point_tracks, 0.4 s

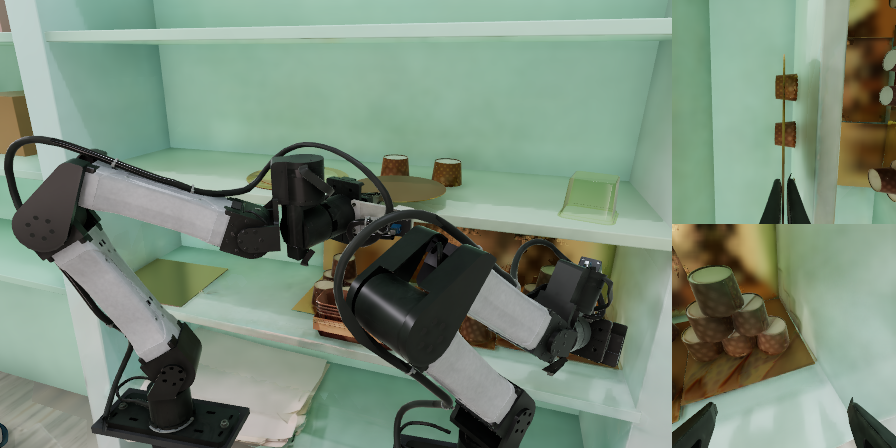R 409 175 792, 60 14 79, 76 21 -61, 91. L 66 -42 783, 65 -27 71, 2 94 34, 3. Camera 553, 0 -94 -34
0: (564.8, 331.6, 0.697)
1: (546.1, 317.4, 0.826)
2: (617.3, 340.3, 0.758)
10: (328.3, 217.2, 0.698)
11: (375.8, 204.9, 0.787)
12: (376.0, 191.8, 0.780)

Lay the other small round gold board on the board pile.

0: (564.8, 331.6, 0.697)
1: (546.0, 317.3, 0.826)
2: (617.4, 340.3, 0.758)
10: (326.7, 205.6, 0.686)
11: (374.3, 194.8, 0.777)
12: (374.8, 183.0, 0.770)
